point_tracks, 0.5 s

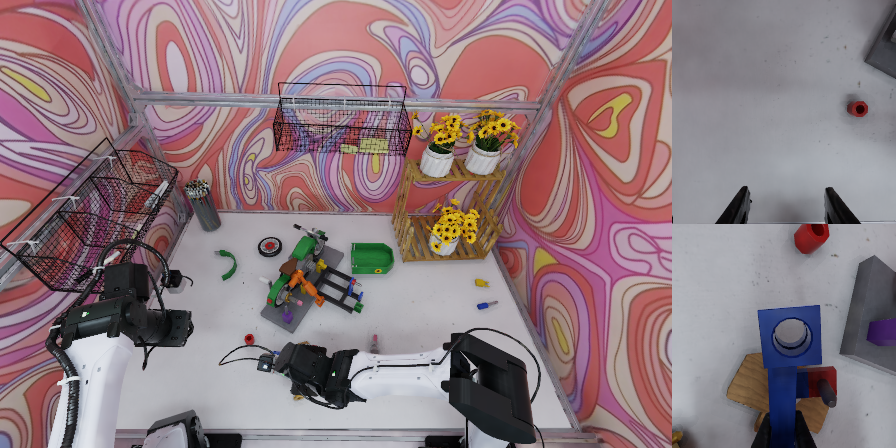R -96 344 736, -43 22 88, 18 -93 32, 12. L -346 231 651, -2 37 93, 100 3 1, 44. Camera 818, 2 -70 -72
0: (315.3, 373.6, 0.630)
1: (296.1, 369.6, 0.731)
2: (298.9, 355.7, 0.741)
10: (147.5, 326.4, 0.540)
11: (193.4, 329.5, 0.651)
12: (164.2, 328.8, 0.651)

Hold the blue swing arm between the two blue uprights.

0: (332.2, 364.4, 0.626)
1: (301.4, 349.2, 0.719)
2: (302.3, 340.8, 0.720)
10: (177.4, 316.1, 0.541)
11: (222.8, 323.7, 0.646)
12: (197.2, 318.9, 0.656)
